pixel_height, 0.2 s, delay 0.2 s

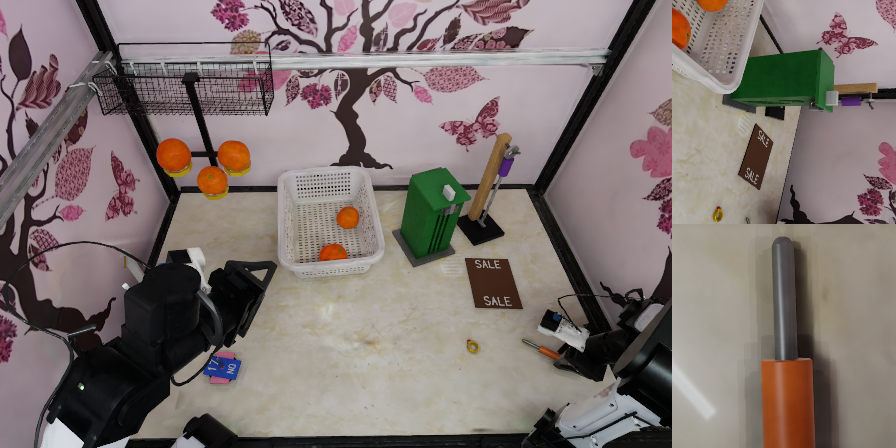R 499 854 338, -27 94 20, 60 0 80, 34. L -115 505 318, 47 41 78, 40 -89 23, 59. Camera 873, 0 76 65, 100 1 0

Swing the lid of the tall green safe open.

R565357030499500500502 L262282368500500500501
